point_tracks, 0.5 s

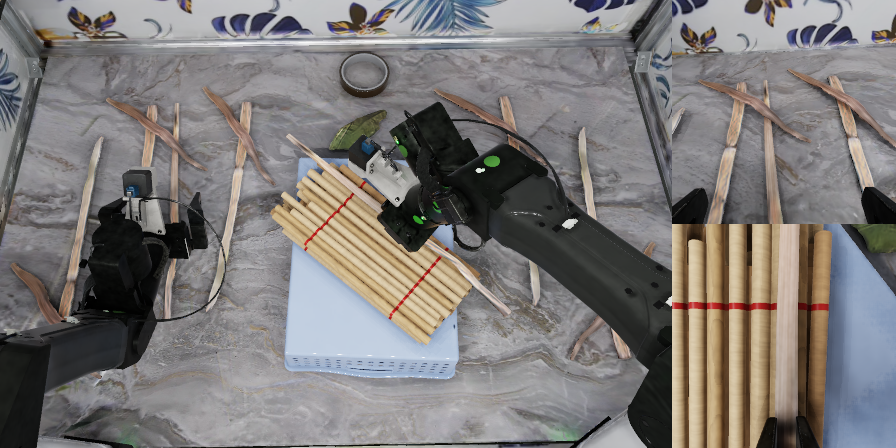R 82 -10 773, -30 14 95, 65 -69 30, 12. L -258 -35 835, 1 -70 71, 100 3 2, 94. Camera 838, -1 -41 -91
0: (435.0, 201.8, 0.659)
1: (387.6, 224.8, 0.768)
2: (402.0, 208.8, 0.777)
10: (144.6, 260.1, 0.749)
11: (202.6, 201.6, 0.836)
12: (126.7, 199.5, 0.834)

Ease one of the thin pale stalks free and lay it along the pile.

0: (434.7, 203.4, 0.661)
1: (390.0, 223.8, 0.771)
2: (398.8, 213.9, 0.777)
10: (144.6, 260.0, 0.749)
11: (202.6, 201.6, 0.836)
12: (126.7, 199.4, 0.834)
